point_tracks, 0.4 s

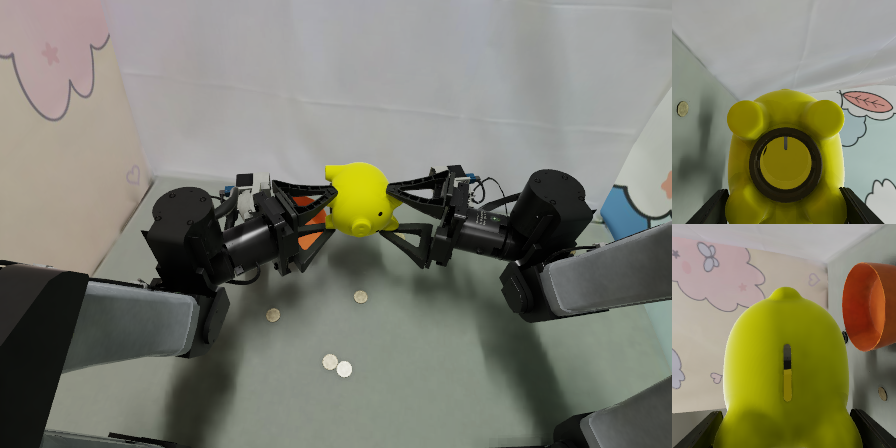R 75 -16 509, -95 -23 19, -1 66 75, 78. L -12 -17 506, 84 -38 38, 3 -66 -75, 68. Camera 561, 1 -57 -82
0: (482.5, 233.0, 0.486)
1: (396.2, 185.2, 0.472)
2: (387.1, 235.1, 0.546)
10: (244.0, 248.1, 0.461)
11: (328.0, 187.6, 0.473)
12: (326.9, 232.9, 0.539)

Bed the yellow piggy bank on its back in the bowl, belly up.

0: (482.8, 233.0, 0.486)
1: (396.6, 182.6, 0.469)
2: (387.1, 237.7, 0.549)
10: (243.9, 248.2, 0.461)
11: (327.8, 193.0, 0.480)
12: (327.0, 228.8, 0.532)
